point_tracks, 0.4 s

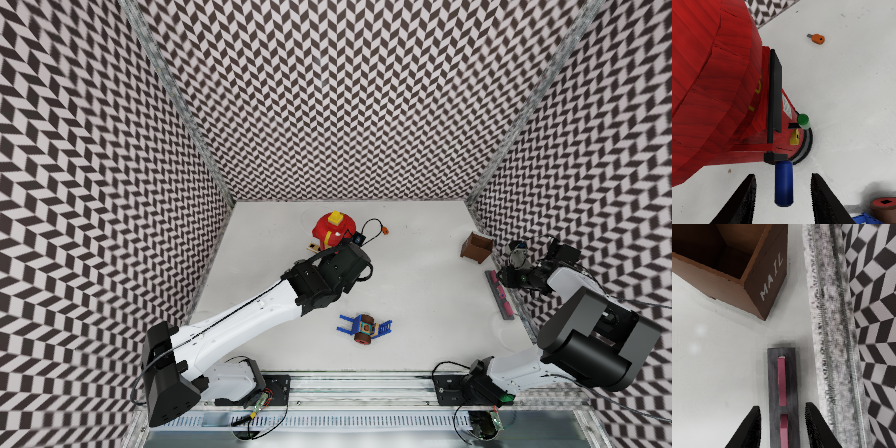R 576 178 786, 4 16 99, 100 1 -4, 33. L 18 110 656, 17 -11 98, 85 52 -9, 39. Camera 797, -1 -63 -78
0: (532.4, 278.6, 0.668)
1: (496.2, 275.9, 0.787)
2: (512.0, 276.2, 0.785)
10: (334.6, 277.0, 0.538)
11: (351.1, 268.2, 0.653)
12: (333.4, 257.2, 0.658)

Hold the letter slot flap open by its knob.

0: (532.3, 278.6, 0.668)
1: (496.2, 275.9, 0.787)
2: (511.8, 276.2, 0.785)
10: (334.9, 276.9, 0.539)
11: (349.4, 267.0, 0.654)
12: (335.5, 258.3, 0.658)
